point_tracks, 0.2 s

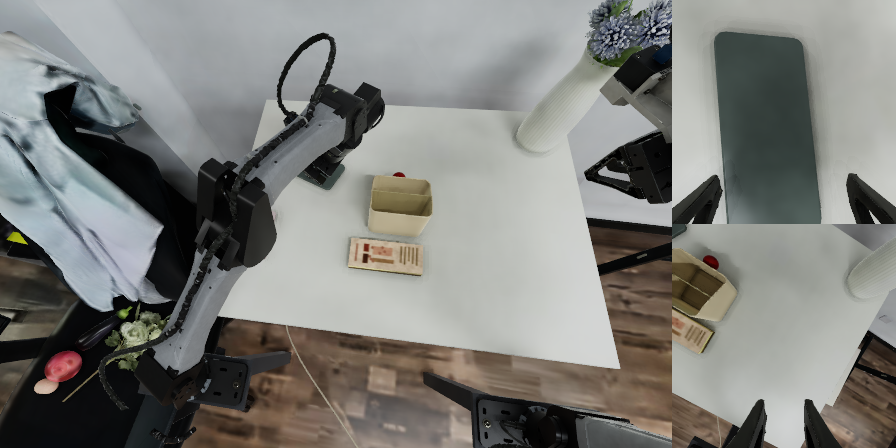R 347 -70 363, -5 -2 100, 91 -41 4, 29. L -37 -155 690, -31 4 95, 55 -81 21, 92. Camera 614, -6 -39 -92
0: (746.7, 145.6, 0.243)
1: (589.6, 177.0, 0.362)
2: (622.8, 161.7, 0.364)
10: (336.0, 145.6, 0.576)
11: (333.6, 143.3, 0.702)
12: (307.8, 178.3, 0.678)

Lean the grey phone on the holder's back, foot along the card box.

0: (746.7, 145.8, 0.244)
1: (589.4, 177.3, 0.362)
2: (623.1, 161.8, 0.364)
10: (334.5, 149.2, 0.583)
11: (328.7, 146.0, 0.708)
12: (302.4, 180.1, 0.679)
